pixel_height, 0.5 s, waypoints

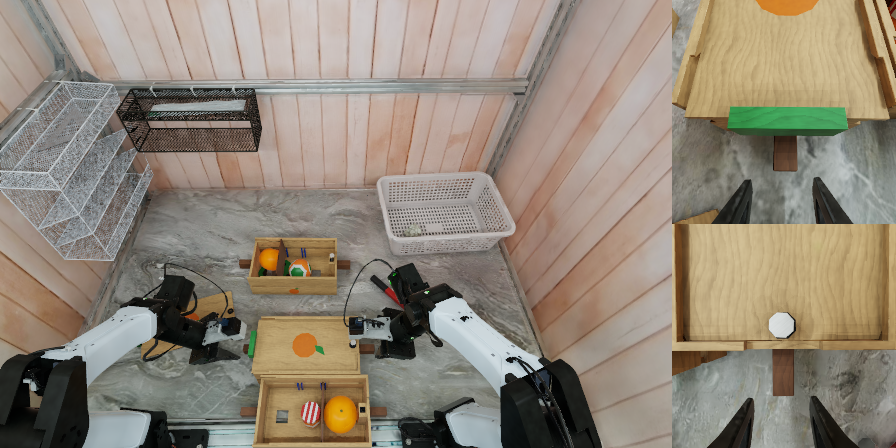R 100 810 303, -42 91 -1, -1 1 100, 41. L -231 823 304, 70 71 0, 1 -1 -100, 41. Camera 882, 0 77 63, 100 0 0

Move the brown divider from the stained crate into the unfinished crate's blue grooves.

R368349052501502501501 L251350050502499499501
